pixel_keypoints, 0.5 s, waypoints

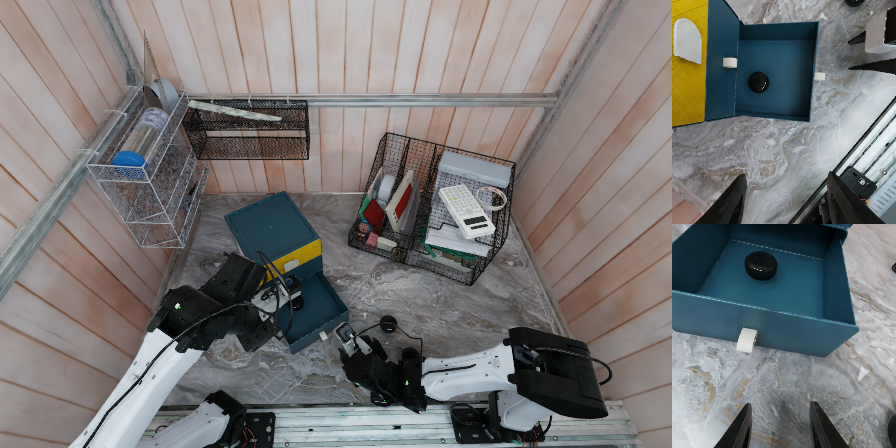R 31 307 826, -46 -14 88, 77 -56 31, 41. L -145 199 682, 21 30 93, 58 72 -37, 58. Camera 888, 0 -63 -78

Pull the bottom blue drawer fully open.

R525733505490691497508674495 L403640500439665502422622499
